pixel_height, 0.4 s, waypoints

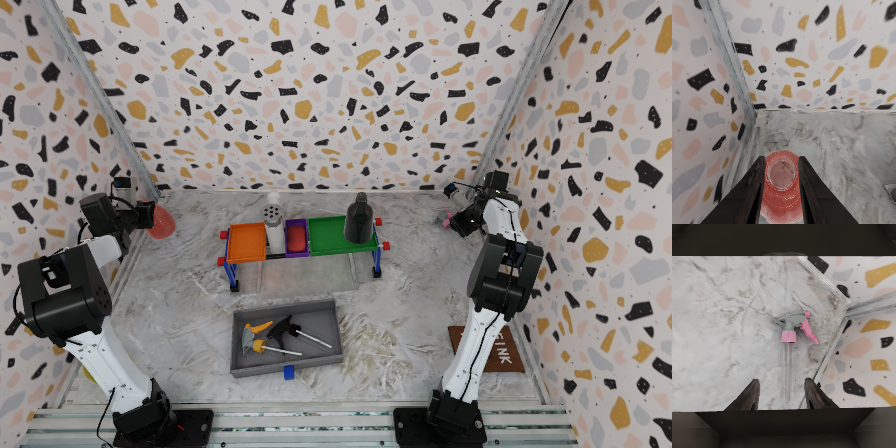R 392 771 660, -7 86 51, 80 -26 54, 49. L -541 707 662, -1 36 93, 100 -1 2, 32. Camera 873, 1 77 64, 100 -1 0

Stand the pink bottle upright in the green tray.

R458222082501501503501 L146204166500500500482
